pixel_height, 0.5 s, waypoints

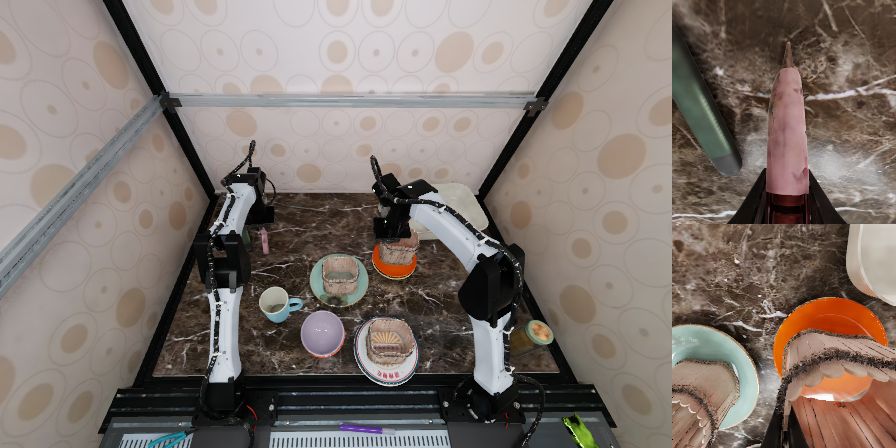R 157 651 470, -8 98 18, 99 6 8, 4. L -251 723 572, -4 99 13, 99 2 13, 23. Camera 794, 1 77 64, 100 -1 0

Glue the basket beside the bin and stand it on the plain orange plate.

R384240143500501500496 L263228073503499500527
